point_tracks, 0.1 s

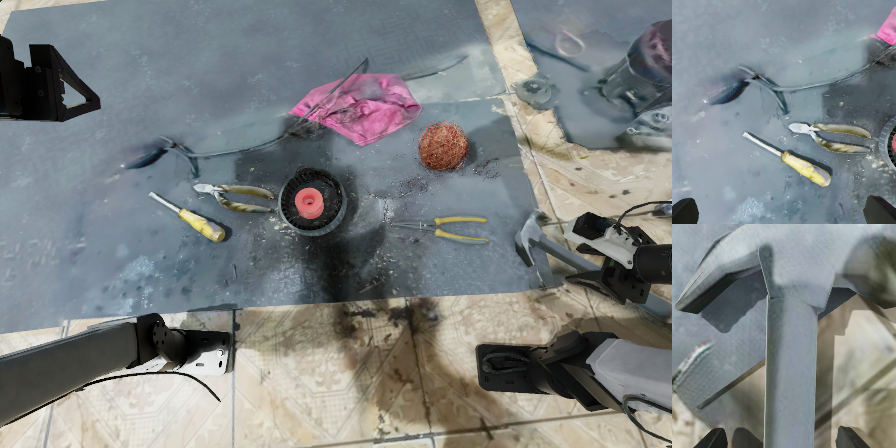R 433 71 541, -29 13 95, 54 -79 27, 61. L -326 -141 346, 7 -15 99, 100 2 -7, 92. Camera 569, -4 -34 -94
0: (669.6, 264.1, 0.427)
1: (572.3, 283.4, 0.530)
2: (587.2, 245.7, 0.552)
10: (-111.3, 59.5, 0.228)
11: (95.6, 99.4, 0.342)
12: (3.8, 100.6, 0.350)

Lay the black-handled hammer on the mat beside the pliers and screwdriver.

0: (664.5, 262.2, 0.431)
1: (567.1, 278.7, 0.535)
2: (583.5, 242.2, 0.555)
10: (-111.8, 59.4, 0.228)
11: (95.5, 99.3, 0.342)
12: (3.6, 100.5, 0.350)
